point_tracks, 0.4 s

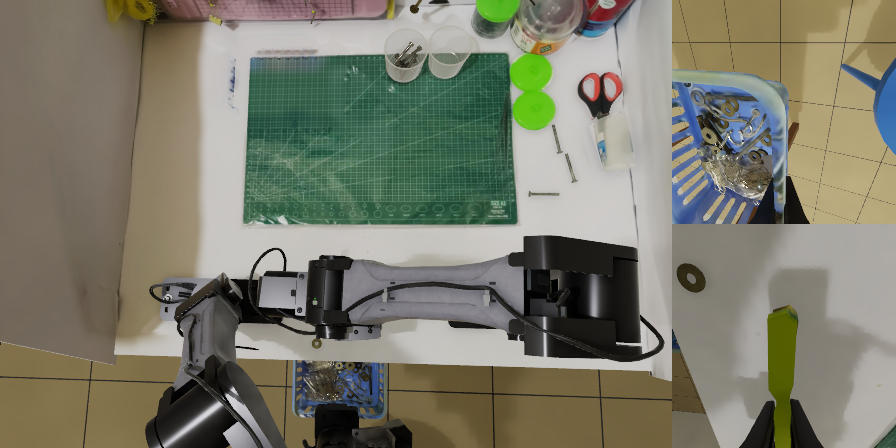R 41 123 791, 18 20 96, -5 -98 22, 13. L 6 317 874, 7 -14 99, 0 99 14, 3. Camera 844, -6 -17 -98
0: (350.9, 299.7, 0.675)
1: (363.5, 315.6, 0.787)
2: (362.1, 293.8, 0.794)
10: (334.8, 454.1, 0.755)
11: (339.7, 419.1, 0.875)
12: (339.7, 406.0, 0.872)

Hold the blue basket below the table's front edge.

0: (370.0, 252.1, 0.683)
1: (381.3, 268.4, 0.797)
2: (380.1, 255.5, 0.801)
10: (334.7, 454.0, 0.755)
11: (339.7, 418.0, 0.875)
12: (339.6, 406.8, 0.872)
